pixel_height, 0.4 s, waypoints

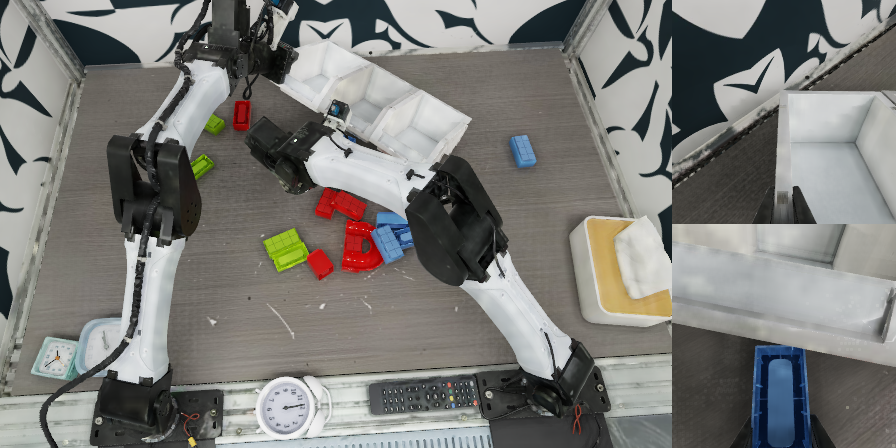R -1 721 487, 34 69 64, 89 -2 -45, 31. L -92 656 689, 51 57 65, 80 -3 -60, 11. Camera 771, 0 90 43, 100 0 0

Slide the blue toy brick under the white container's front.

R342153036497507502469 L291055114500500500489
